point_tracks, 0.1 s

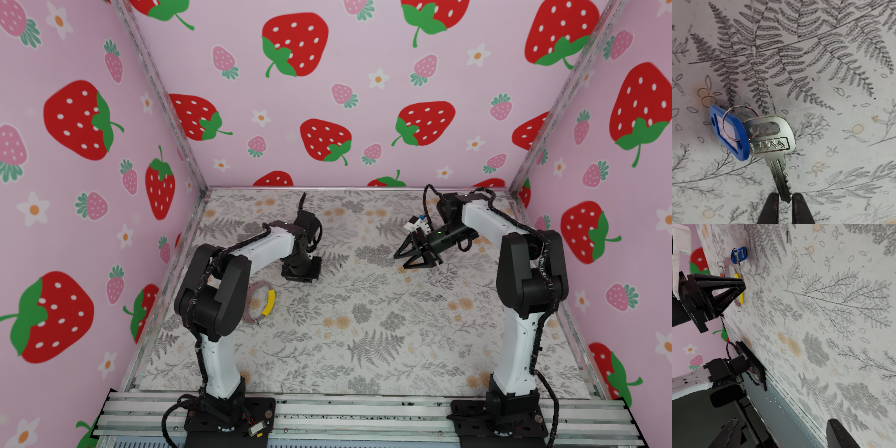R 178 98 886, -80 51 33, 60 56 58, 48. L -79 160 951, 15 55 82, 98 5 -21, 7. Camera 880, -1 -64 -77
0: (443.4, 238.5, 0.846)
1: (396.6, 254.1, 0.866)
2: (408.7, 266.7, 0.905)
10: (298.3, 260.4, 0.852)
11: (313.0, 280.2, 0.948)
12: (303.9, 279.4, 0.954)

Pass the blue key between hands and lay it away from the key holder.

0: (434.0, 238.0, 0.854)
1: (387.8, 253.5, 0.874)
2: (400.3, 266.0, 0.914)
10: (305.7, 257.4, 0.833)
11: (325.7, 276.6, 0.924)
12: (319.0, 276.9, 0.930)
